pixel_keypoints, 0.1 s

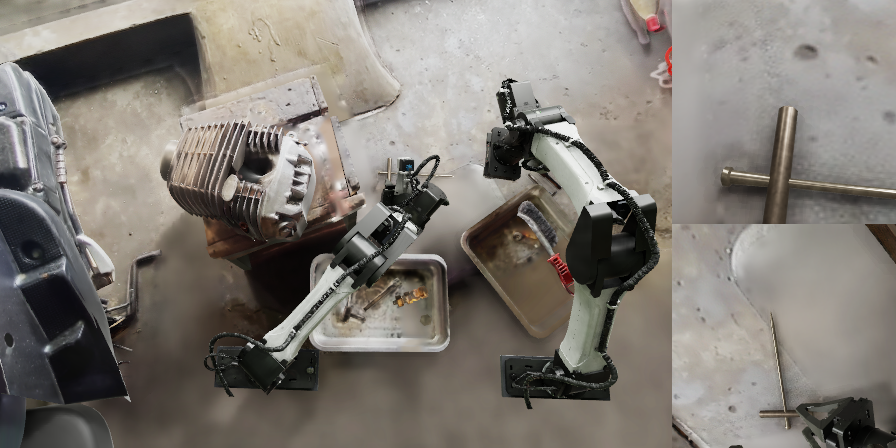R 343 -132 1048, -4 16 99, -14 98 -16, 49. L 155 -110 1248, -13 -61 78, 99 -4 13, 38. Camera 880, -2 -22 -97

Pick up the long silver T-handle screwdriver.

R676386500655392500652432501 L565478514564440515547441515
